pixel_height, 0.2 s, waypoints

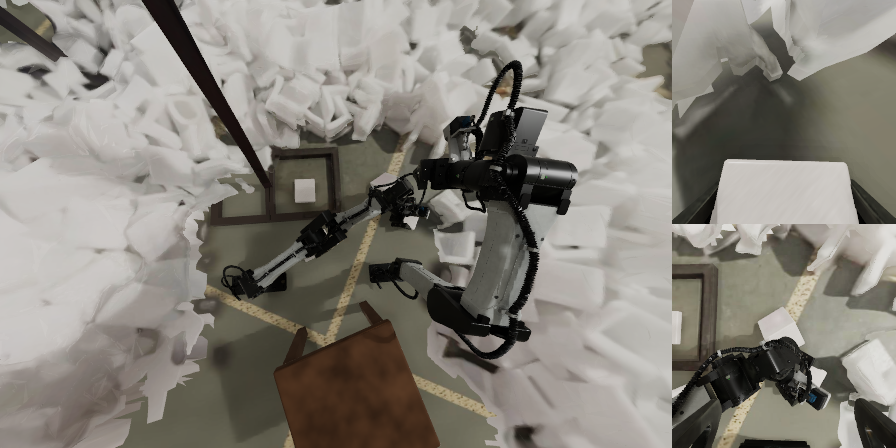R 275 452 221, -6 88 46, 100 2 8, 94. L 347 758 162, 79 53 -30, -37 2 -93, 83. Camera 772, 4 98 18, 100 -4 0

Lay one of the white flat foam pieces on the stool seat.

R434172320 L415217044502499497499
